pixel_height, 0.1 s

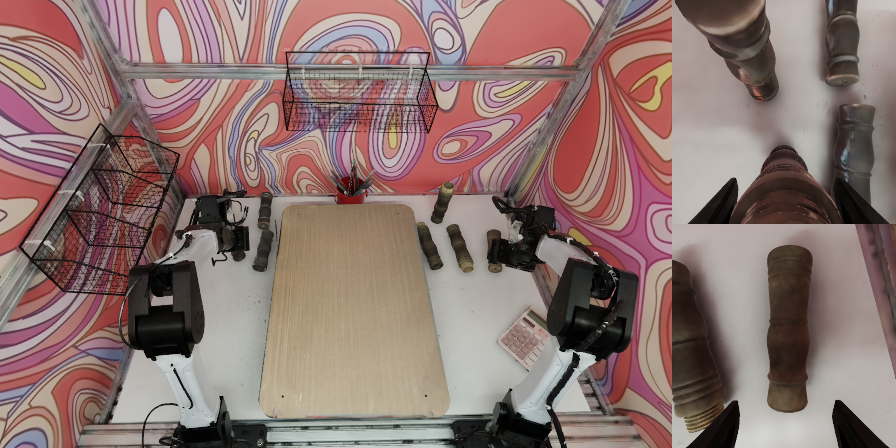R 475 829 550, 2 90 44, 97 9 -22, 67. L -289 805 593, -5 83 56, 100 0 10, 66. Camera 894, 0 78 63, 100 -1 0

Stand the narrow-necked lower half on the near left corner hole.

R502259065500500500499 L233239093503500500494
